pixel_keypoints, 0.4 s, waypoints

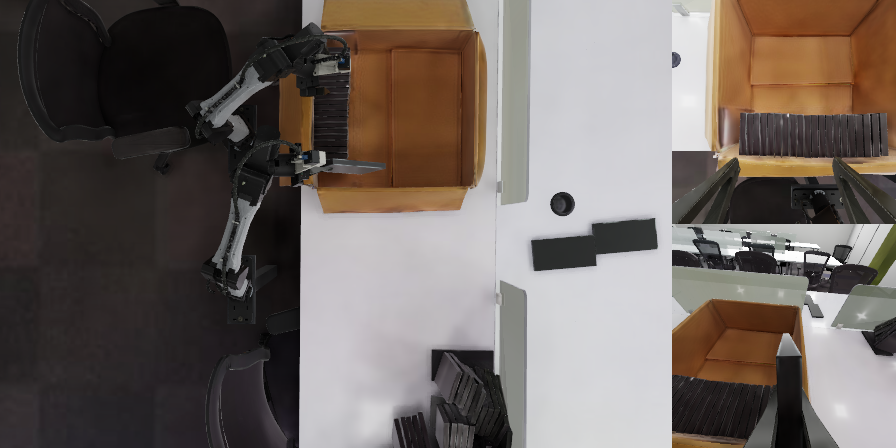R -21 -147 1634, 94 -3 35, 6 99 -8, 15. L -26 -386 1674, 51 0 86, -1 100 1, 93. Camera 1991, -4 1 -100

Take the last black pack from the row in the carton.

R441418486488415481488427482 L464261500490309500490243500
